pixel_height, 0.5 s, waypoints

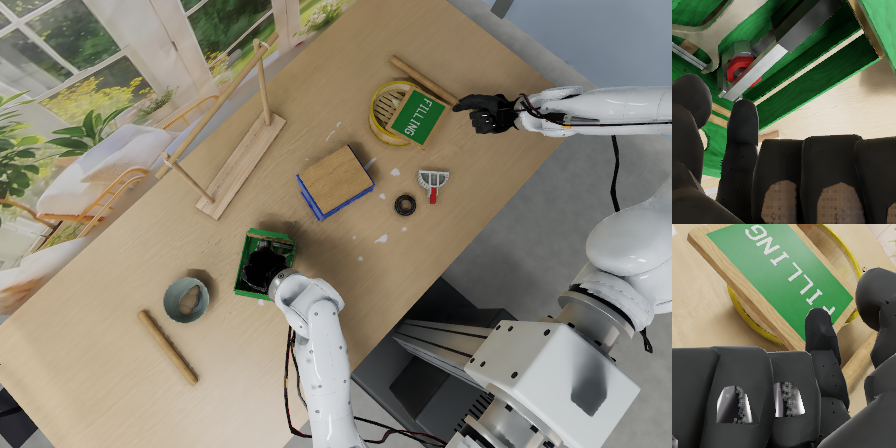R 318 986 502, -89 -9 44, 8 -100 -4, 21, tips -4 -137 176, 2 -178 181, 3 -140 115, 13 -136 104, 23 -130 90. L -138 1026 121, 22 93 30, -96 15 25, 15, tips -22 139 180, -21 175 183, -9 137 114, 2 136 103, 13 133 91. Camera 1130, 1 98 20, 100 -1 0

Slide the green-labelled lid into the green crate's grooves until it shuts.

R457120086500500497503t501499500i500500500r500500500l500500500 L273259104500500500502t500500500i500500500
